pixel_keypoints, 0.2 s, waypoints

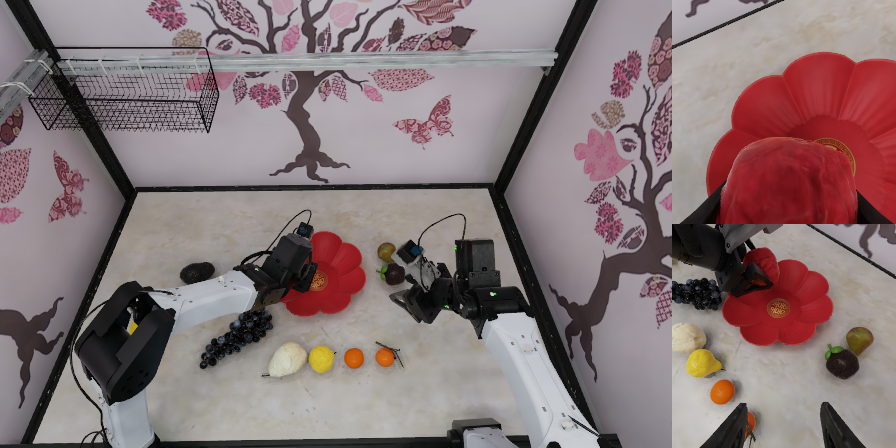R 135 130 796, -59 4 81, 63 -60 49, 54. L -94 94 953, 13 -14 98, 93 37 -7, 63. Camera 889, 0 -64 -77

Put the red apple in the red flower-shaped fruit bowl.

R615605500555617498577577502 L451579500474566502449551499
